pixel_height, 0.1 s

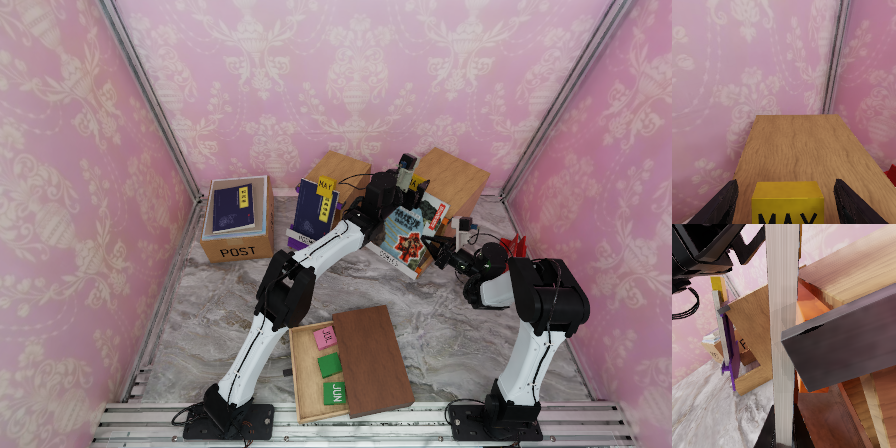R 258 744 558, -74 1 67, 61 42 67, 7. L 219 608 664, 67 5 74, 74 0 -67, 69. Camera 885, 0 77 63, 100 0 0

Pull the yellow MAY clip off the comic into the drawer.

R425239138499500499493 L416181263496500503501
